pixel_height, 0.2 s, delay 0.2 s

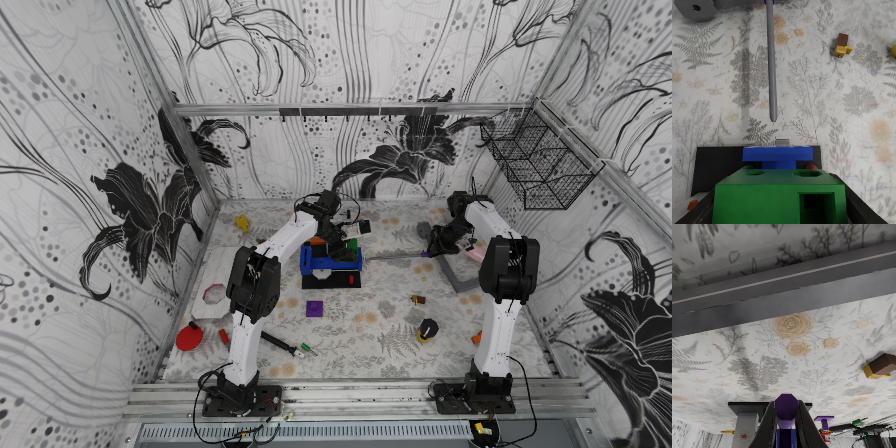R 322 811 549, -36 93 -4, 7 -1 -100, 16. L 50 757 523, 62 79 1, 1 0 -100, 66. Camera 895, 0 77 64, 100 1 0

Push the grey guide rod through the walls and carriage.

R428250099502503505484 L353250138500500500459
